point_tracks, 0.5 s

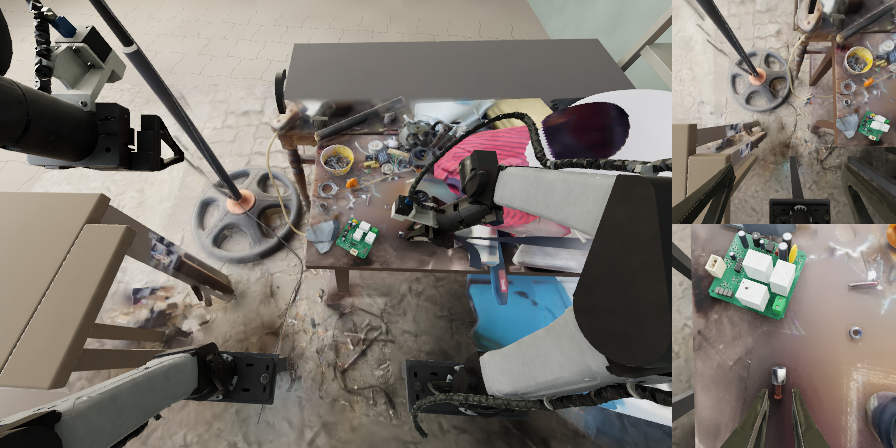R 178 21 587, -50 31 81, 17 -88 44, 22. L -265 -95 341, 5 -4 100, 100 3 -5, 93. Camera 559, -4 -45 -89
0: (457.1, 216.0, 0.490)
1: (411.1, 241.2, 0.577)
2: (411.8, 225.0, 0.596)
10: (32.1, 122.3, 0.222)
11: (183.0, 155.1, 0.339)
12: (103.4, 153.8, 0.344)

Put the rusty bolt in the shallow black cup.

0: (456.6, 218.5, 0.492)
1: (411.7, 243.0, 0.582)
2: (412.6, 227.3, 0.600)
